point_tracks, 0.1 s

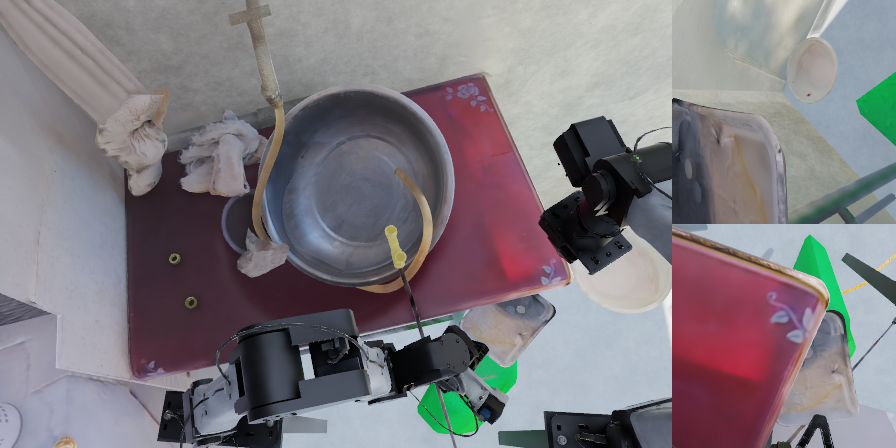R 340 40 729, 11 37 92, 51 78 -37, 0. L 253 221 859, 81 -2 59, -35 78 52, 8. Camera 855, -14 -39 -91
0: (595.7, 221.0, 0.618)
1: (560.8, 245.7, 0.733)
2: (570.0, 256.4, 0.725)
10: (433.0, 363.6, 0.789)
11: (476.6, 355.8, 0.867)
12: (484.8, 345.3, 0.852)

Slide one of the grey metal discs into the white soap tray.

10: (433.0, 373.4, 0.783)
11: (477.0, 360.7, 0.860)
12: (482.5, 353.1, 0.850)
